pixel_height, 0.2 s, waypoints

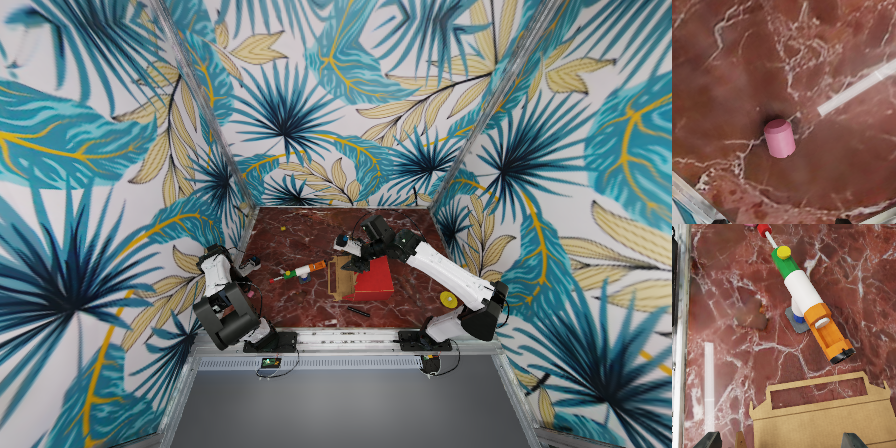R 42 617 324, -70 71 7, 12 3 99, 55. L -376 790 290, 3 100 1, 83 -2 -56, 49. Camera 890, 1 78 63, 100 -2 0

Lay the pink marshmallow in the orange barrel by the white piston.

R346257294505505510501 L243288095499498504499
